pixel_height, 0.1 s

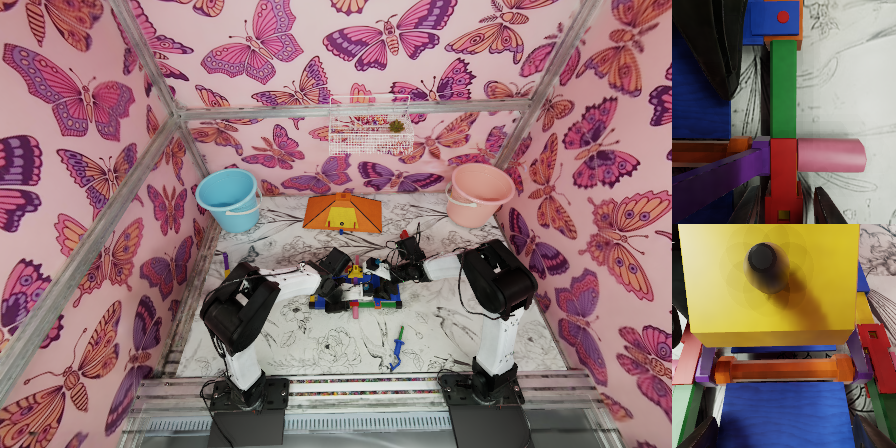R 91 845 427, -82 57 0, 1 1 100, 75. L 19 851 359, 41 91 3, 0 3 -100, 30. Camera 872, -1 78 63, 100 2 0

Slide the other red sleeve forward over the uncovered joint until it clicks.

R368284026500500500486 L347303026502499499499
